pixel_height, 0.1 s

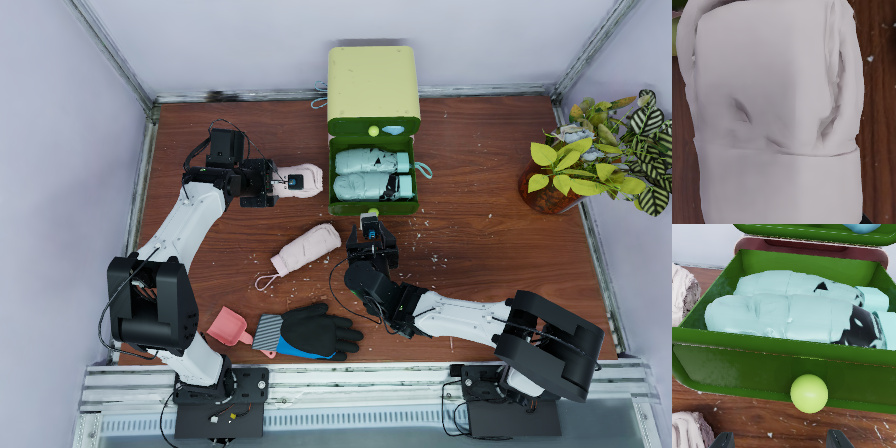R 55 810 294, -8 33 94, 99 -5 10, 48. L -156 817 409, 38 83 40, 0 44 -90, 49. Camera 927, -2 93 35, 100 2 0

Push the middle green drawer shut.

R373215117507512505499 L277179126503504494469
